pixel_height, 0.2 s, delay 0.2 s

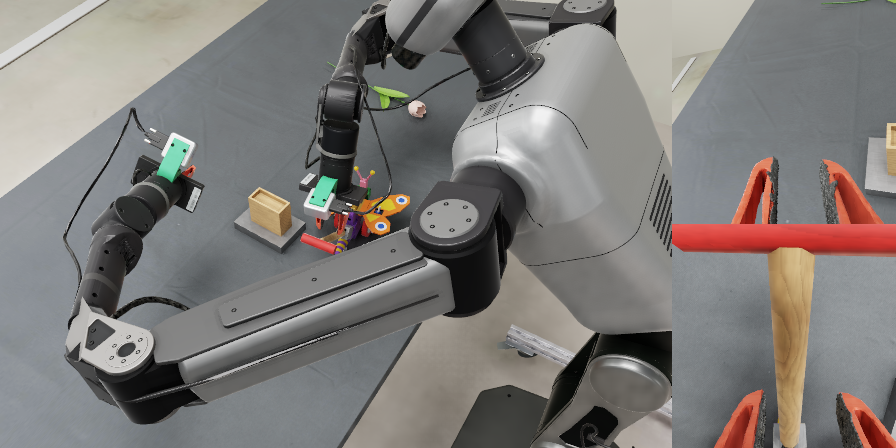R -11 851 774, -12 95 -29, -93 0 37, 32. L -258 744 804, 14 38 92, 89 35 -28, 18. Camera 983, 0 74 67, 100 0 0

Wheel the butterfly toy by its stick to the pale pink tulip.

R332230123500499499501 L183169238500500500501
